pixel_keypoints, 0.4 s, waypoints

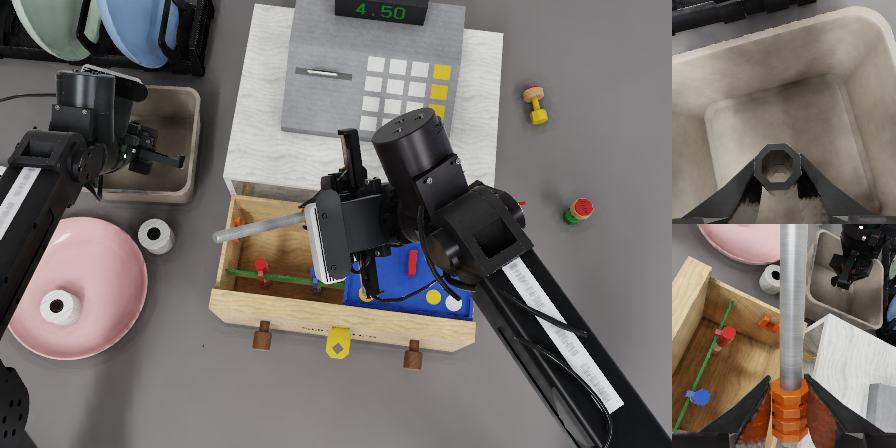R -26 -10 707, -67 1 74, -15 -98 -13, 20. L -275 -116 893, 4 -22 97, 96 28 3, 19. Camera 907, 2 -28 -96

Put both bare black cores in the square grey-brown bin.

R557483500478500498476472502 L274390521313378518299372519
